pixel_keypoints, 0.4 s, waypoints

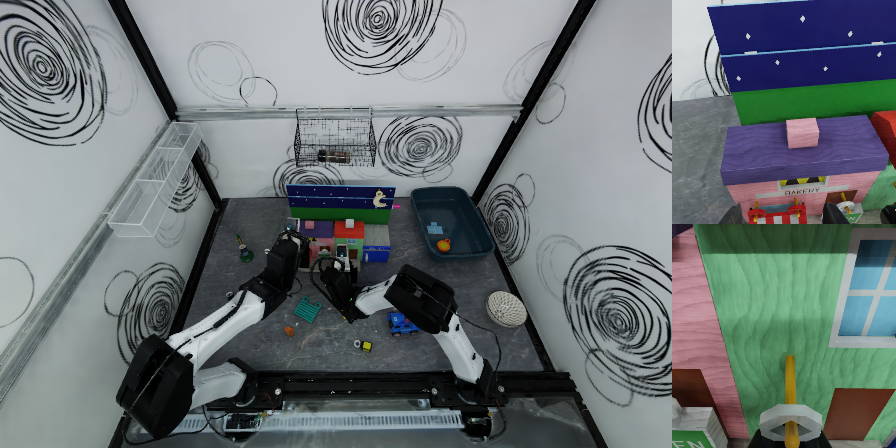R 22 121 969, 3 -58 81, 100 2 -3, 22. L -115 47 825, 10 -52 85, 99 10 -5, 40. Camera 890, 0 -64 -77

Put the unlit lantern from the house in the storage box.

R505590491503552491508552492 L452561500473525500451522500
